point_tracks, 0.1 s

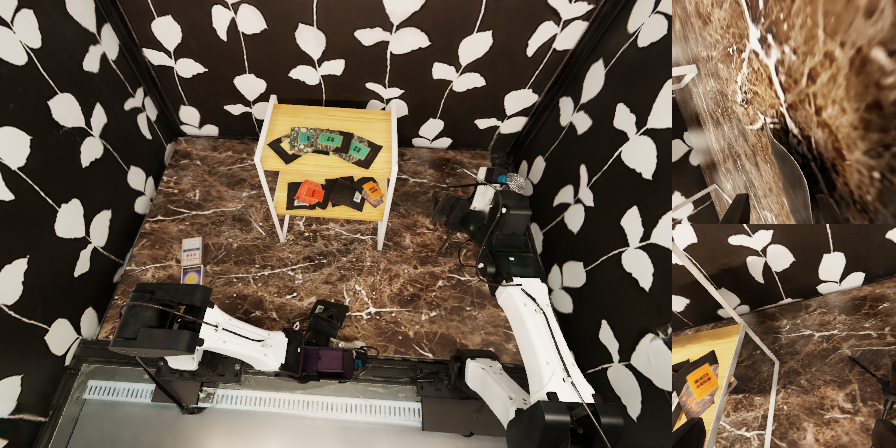R 267 -54 777, -18 -54 82, 93 19 33, 94. L -15 240 845, 30 -25 92, -28 90 33, 34. Camera 890, 1 -52 -85
0: (481.4, 229.5, 0.678)
1: (432.5, 194.7, 0.758)
2: (473.5, 205.4, 0.795)
10: (312.5, 349.8, 0.735)
11: (327.1, 330.0, 0.854)
12: (333.1, 312.4, 0.836)

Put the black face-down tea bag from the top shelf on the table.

0: (481.4, 229.5, 0.678)
1: (432.5, 194.7, 0.758)
2: (473.5, 205.3, 0.795)
10: (311.3, 351.1, 0.725)
11: (326.1, 330.6, 0.845)
12: (332.3, 312.3, 0.826)
